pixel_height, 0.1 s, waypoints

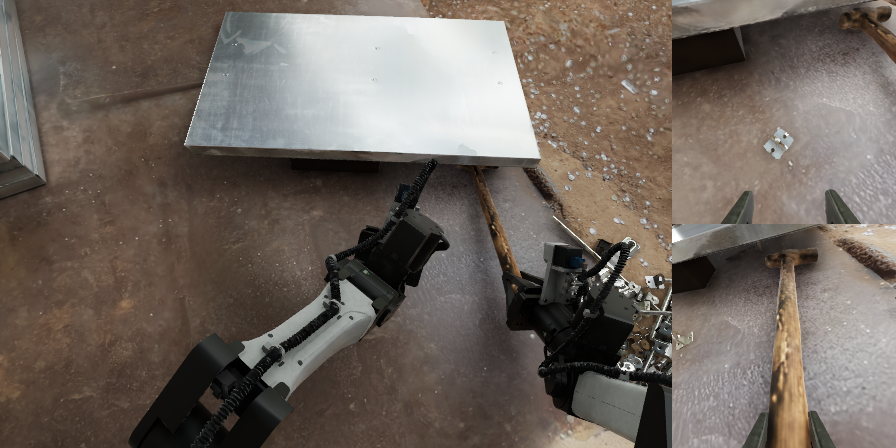R 298 762 278, -21 50 84, 96 26 9, 26. L 96 734 333, 19 71 68, 96 1 -28, 46. Camera 813, 0 90 44, 100 0 0

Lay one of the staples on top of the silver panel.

R515280047498500501474 L391241061499470500499
